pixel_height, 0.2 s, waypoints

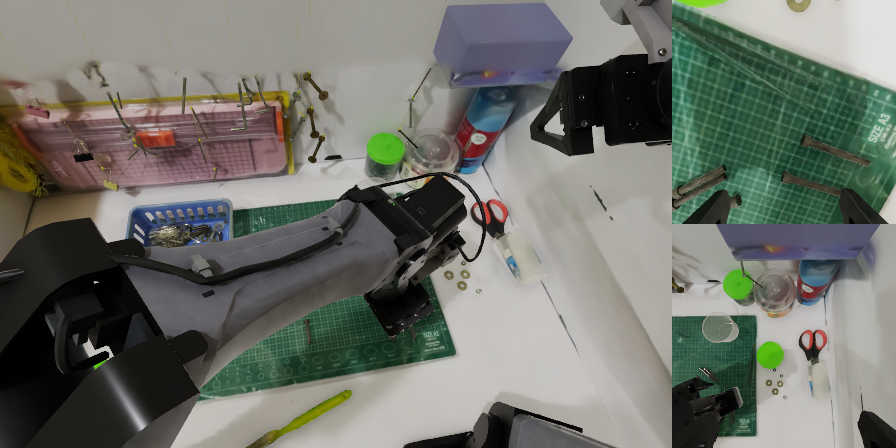R 262 249 276, -9 84 54, 99 0 16, 92. L 109 517 191, 23 97 10, 51 -3 -86, 71. Camera 558, 5 85 52, 100 -6 0

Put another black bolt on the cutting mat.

R585123310500500500501 L373281055506472499499
